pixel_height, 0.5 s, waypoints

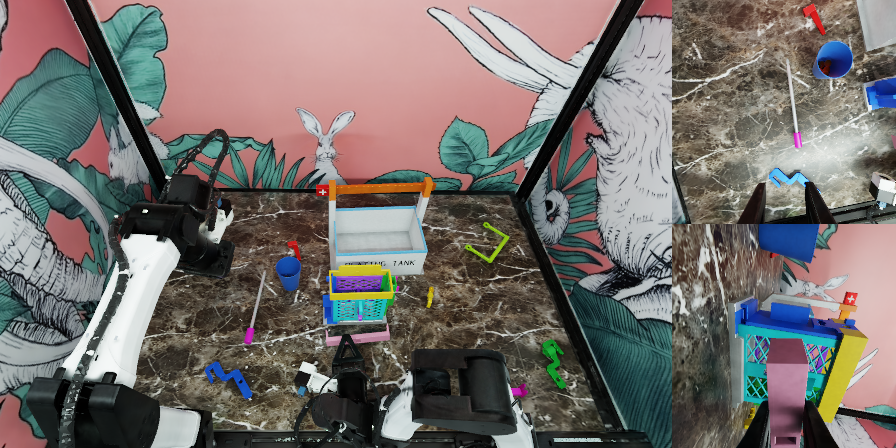R 37 813 339, -5 10 99, -12 -99 9, 22. L -224 636 422, 8 94 32, 98 -1 -21, 26. Camera 887, 1 76 64, 100 -1 0

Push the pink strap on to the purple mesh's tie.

R349337081505502511486 L219267250500500500499
